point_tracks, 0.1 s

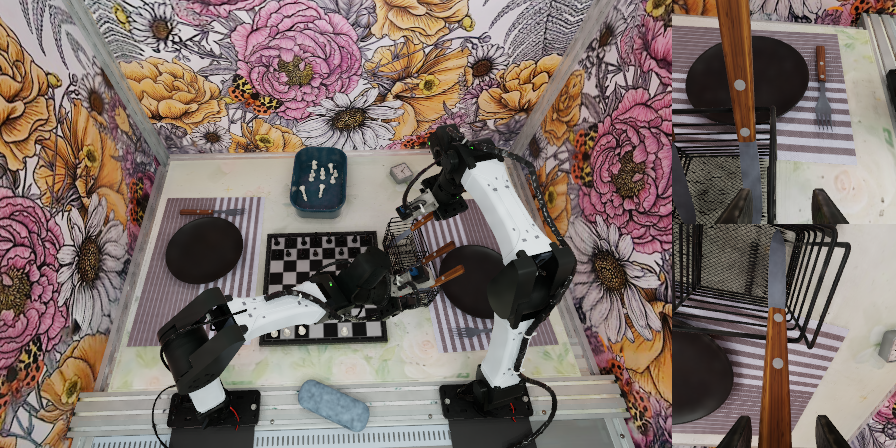R 238 -34 892, -2 37 93, -40 -86 33, 39. L 175 161 826, 84 18 51, 15 84 -53, 33. Camera 927, 0 -53 -85
0: (449.6, 187.3, 0.781)
1: (440.4, 220.4, 0.883)
2: (428.5, 199.9, 0.902)
10: (371.7, 291.2, 0.765)
11: (417.2, 307.0, 0.812)
12: (411.0, 284.7, 0.840)

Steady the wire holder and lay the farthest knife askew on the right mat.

0: (450.4, 187.6, 0.780)
1: (441.2, 221.0, 0.881)
2: (429.7, 200.7, 0.901)
10: (372.0, 290.4, 0.764)
11: (417.8, 305.3, 0.811)
12: (411.4, 283.1, 0.839)
